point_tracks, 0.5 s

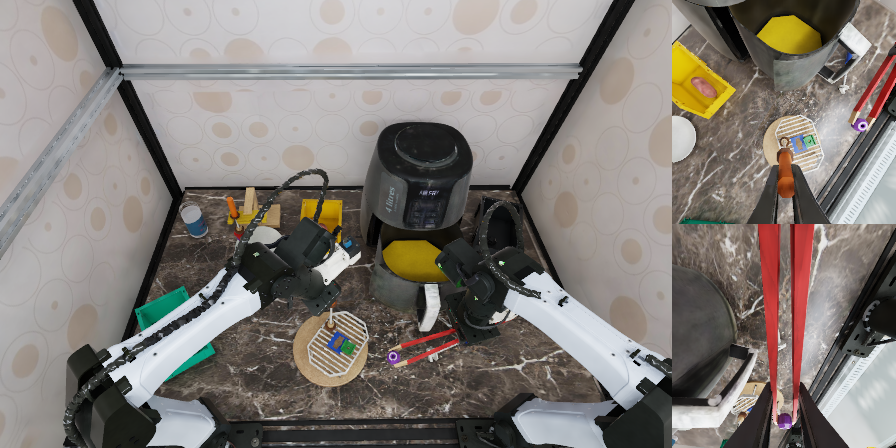R 258 225 753, 1 62 79, 26 76 -60, 25. L -11 136 737, 40 30 87, 62 61 -49, 15. Camera 884, 1 -63 -78
0: (477.3, 307.2, 0.659)
1: (455.3, 322.6, 0.767)
2: (465.6, 343.0, 0.740)
10: (302.2, 281.7, 0.633)
11: (335.9, 297.1, 0.729)
12: (325.4, 285.1, 0.746)

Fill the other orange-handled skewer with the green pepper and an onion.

0: (477.3, 307.2, 0.659)
1: (456.5, 325.1, 0.763)
2: (464.2, 340.4, 0.743)
10: (301.1, 283.7, 0.639)
11: (333.1, 295.1, 0.738)
12: (327.1, 288.2, 0.748)
